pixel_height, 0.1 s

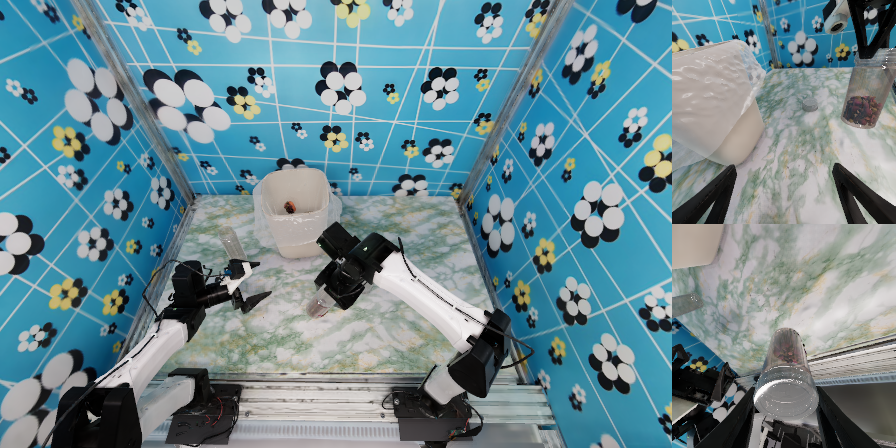R -16 678 308, -37 93 4, 74 33 -59, 55. L -207 723 376, 84 27 48, 45 17 -88, 92. Camera 899, 0 78 62, 100 0 0

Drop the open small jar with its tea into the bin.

R324287229497500508493 L267282186496506504501
